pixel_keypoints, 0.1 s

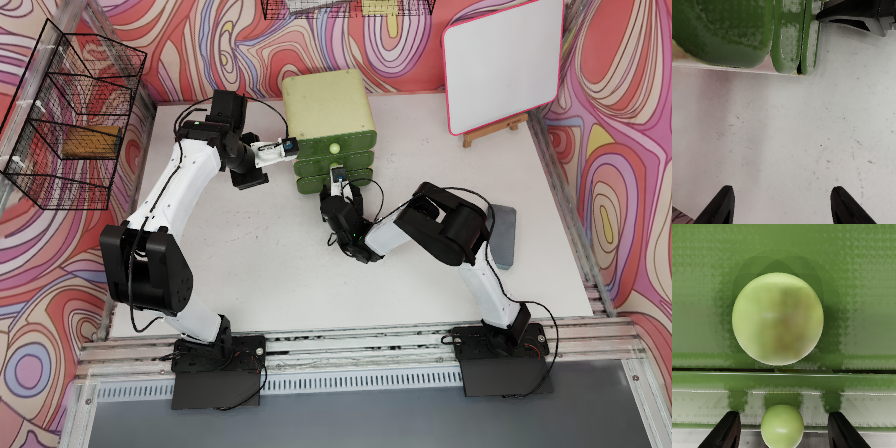R 2 -94 1063, -15 -68 72, 99 -16 6, 52. L -171 -124 923, 19 7 98, 23 97 -12, 59. Camera 933, -2 -47 -88

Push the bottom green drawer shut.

R508489507488446505512440505 L400396497426440496421394497
